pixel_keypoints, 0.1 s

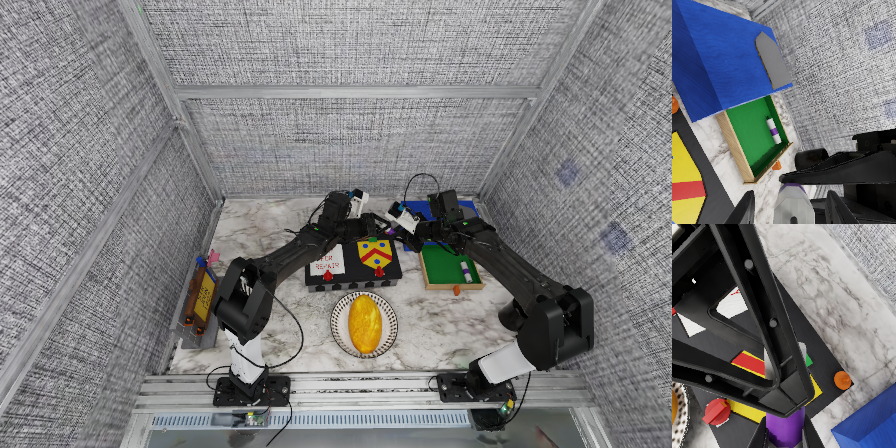R 179 30 831, -60 9 79, 47 -76 44, 19. L 138 8 826, 89 -4 45, 43 -24 -87, 42. Camera 889, 0 -63 -77

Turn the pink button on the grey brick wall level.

R594511500558519505561512495 L511506500551500505541506495
